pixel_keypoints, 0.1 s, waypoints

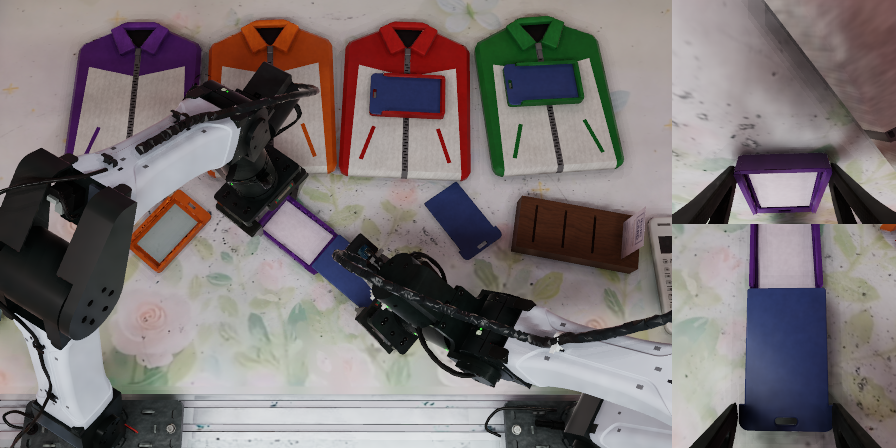R 57 91 850, -42 -10 90, 66 -72 22, 66. L -87 -18 902, 17 42 89, 64 -73 22, 66. Camera 872, -1 -30 -95

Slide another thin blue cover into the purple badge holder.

R581617508522631514557568511 L414418501456452499420511502
